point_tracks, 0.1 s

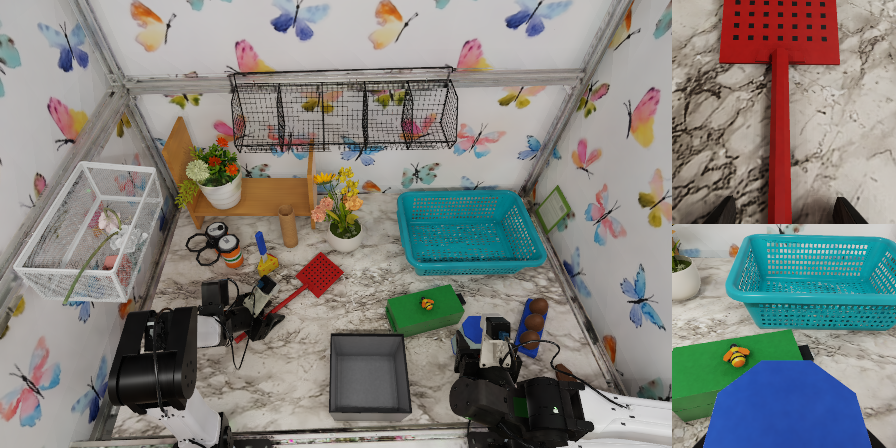R 279 225 749, 0 -49 87, 100 -2 -1, 62. L -160 223 957, 60 1 80, 67 54 -51, 54. Camera 886, -1 -65 -76
0: (497.7, 388.9, 0.645)
1: (454.7, 336.8, 0.750)
2: (495.6, 336.1, 0.749)
10: (235.0, 320.5, 0.861)
11: (282.0, 320.9, 0.938)
12: (264.9, 301.9, 0.976)

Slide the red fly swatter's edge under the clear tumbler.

0: (497.7, 388.9, 0.645)
1: (464.9, 336.6, 0.749)
2: (485.3, 336.3, 0.749)
10: (235.9, 320.1, 0.862)
11: (281.9, 320.0, 0.942)
12: (264.6, 301.3, 0.978)
